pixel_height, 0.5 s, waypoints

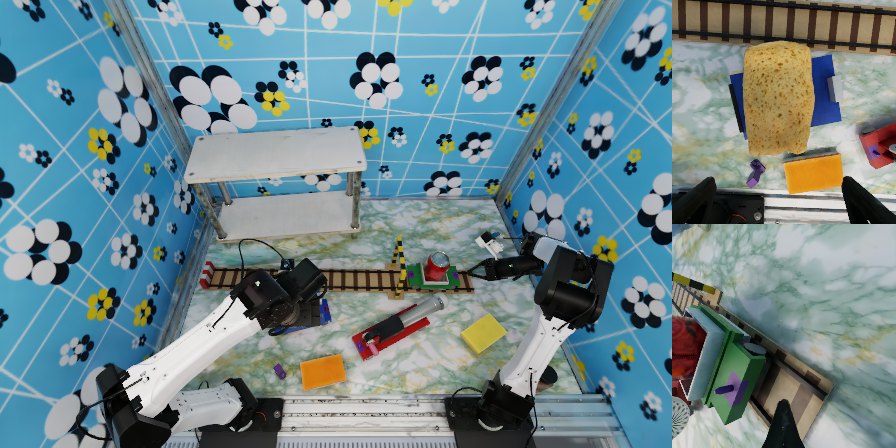R 422 853 497, -69 68 25, 71 60 37, 0. L -113 700 298, -1 94 33, 100 0 5, 93. Camera 894, -1 77 64, 100 1 0

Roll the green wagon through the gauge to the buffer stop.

R469275045494500508500 L292314194500500500501
